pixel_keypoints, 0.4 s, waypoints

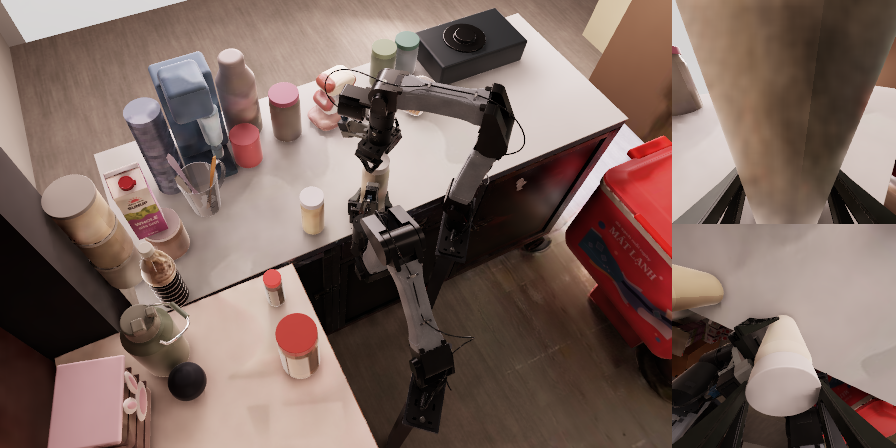R 104 -161 1316, -1 53 85, 56 -70 44, 66. L 104 -83 1429, 20 -81 55, 98 16 -12, 72. Camera 1209, 0 -53 -85

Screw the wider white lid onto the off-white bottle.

R542359508526415515552401498 L530507500552458500522450499
